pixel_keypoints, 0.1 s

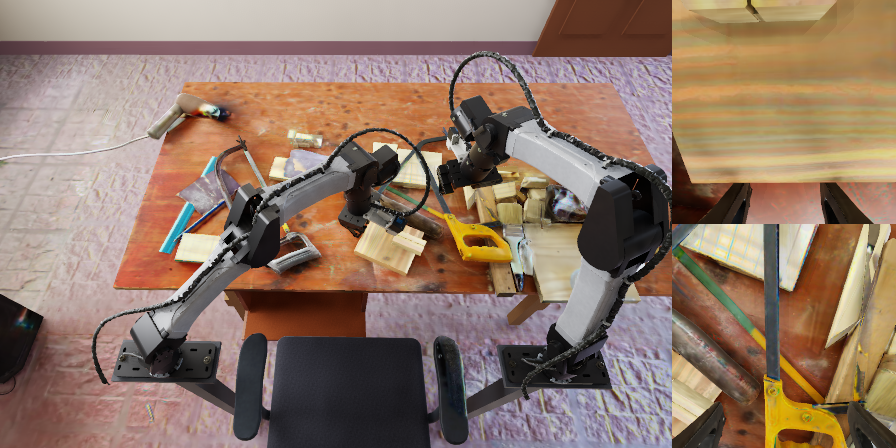R 286 -84 918, -3 34 94, 97 -20 11, 85. L 62 6 990, 9 53 84, -47 77 -44, 48. Camera 858, -1 -53 -85

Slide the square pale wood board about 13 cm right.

R642408500603452500643440500 L525465499521523498532495496
